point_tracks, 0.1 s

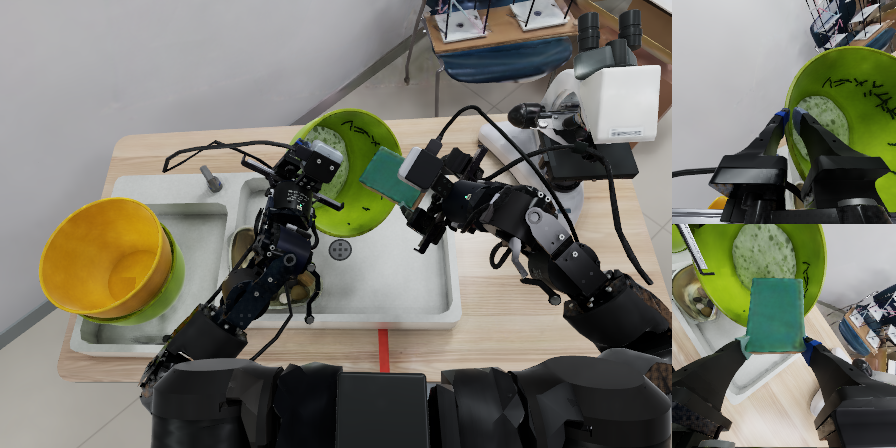R 120 -53 664, -42 -23 88, 53 -85 3, 55. L -53 -125 685, 9 -81 58, 82 39 42, 4. Camera 864, -9 -43 -90
0: (469.9, 204.1, 0.559)
1: (402.4, 209.7, 0.663)
2: (428.4, 168.0, 0.665)
10: (290.8, 204.3, 0.615)
11: (308.9, 147.8, 0.690)
12: (295.5, 140.5, 0.680)

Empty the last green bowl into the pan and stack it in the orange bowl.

0: (467.5, 202.6, 0.557)
1: (407.0, 197.1, 0.661)
2: (418.5, 178.4, 0.663)
10: (292.2, 203.9, 0.613)
11: (309.9, 145.5, 0.685)
12: (298.8, 139.6, 0.677)
